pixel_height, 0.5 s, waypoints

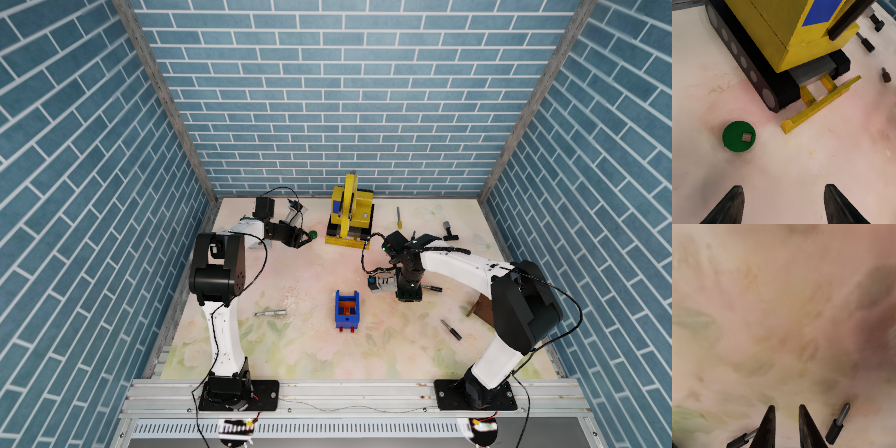R 212 799 381, 3 100 -2, 6 2 100, 18. L -104 796 610, 70 63 35, 65 -35 -67, 57. Camera 874, 1 77 64, 100 -1 0

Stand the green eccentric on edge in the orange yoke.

R404296085503498503501 L306232058536520504499
